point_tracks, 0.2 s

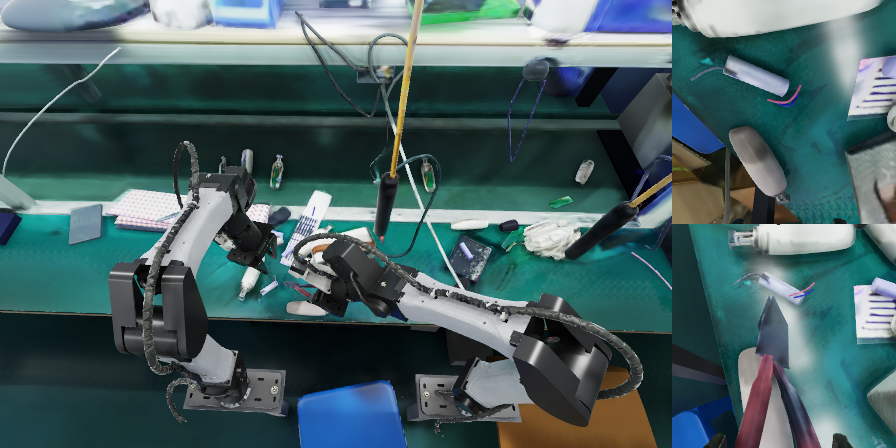R -45 146 767, -61 20 77, 34 -80 48, 47. L -153 88 792, 30 61 74, 41 -78 48, 39. Camera 836, -2 -52 -85
0: (350.7, 287.1, 0.675)
1: (309.6, 304.4, 0.751)
2: (321.1, 276.9, 0.783)
10: (242.0, 231.7, 0.704)
11: (274.7, 252.3, 0.806)
12: (261.7, 274.0, 0.778)

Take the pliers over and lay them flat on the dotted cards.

0: (350.7, 287.1, 0.675)
1: (310.6, 302.2, 0.753)
2: (320.3, 279.0, 0.781)
10: (239.4, 234.6, 0.687)
11: (273.2, 254.9, 0.790)
12: (259.7, 277.7, 0.761)
